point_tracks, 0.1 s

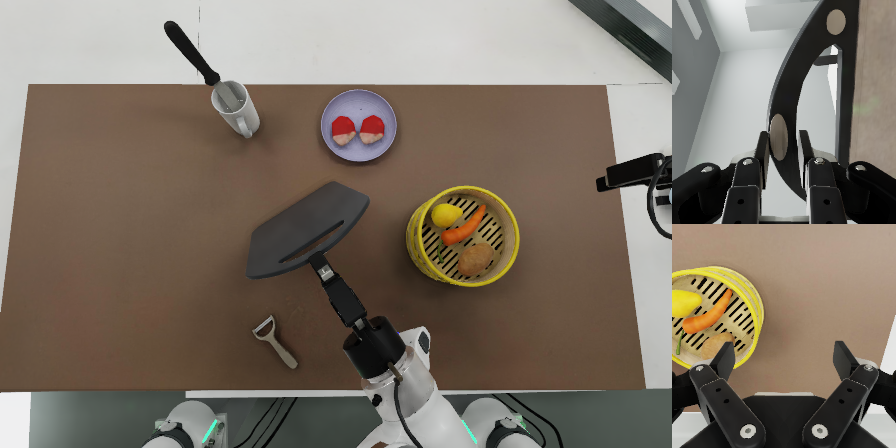R 449 -60 450, 0 13 99, 100 -2 0, 88. L -25 53 412, -56 -83 7, -7 13 99, 24. Camera 746, 0 -12 -99
0: (731.3, 157.7, 0.331)
1: (592.1, 186.0, 0.450)
2: (661.8, 184.4, 0.450)
10: (366.1, 334.0, 0.404)
11: (318.1, 261.7, 0.434)
12: (318.5, 261.7, 0.390)

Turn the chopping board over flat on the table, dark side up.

10: (373.3, 348.6, 0.402)
11: (326.7, 275.6, 0.439)
12: (326.1, 274.2, 0.417)
